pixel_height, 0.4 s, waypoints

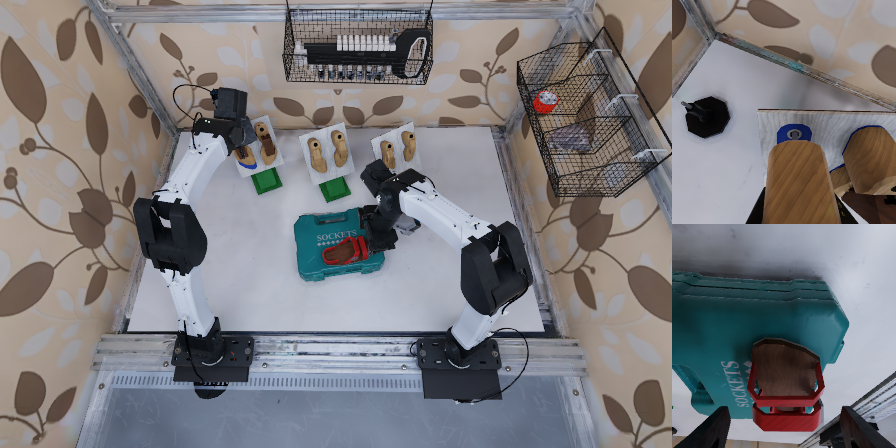R 64 827 388, -30 95 -6, 22 1 -97, 74. L -295 732 664, -25 73 64, 91 -5 40, 34. Camera 947, -2 88 47, 100 2 0

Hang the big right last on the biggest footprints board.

R368239120500500500501 L239142185491503501466
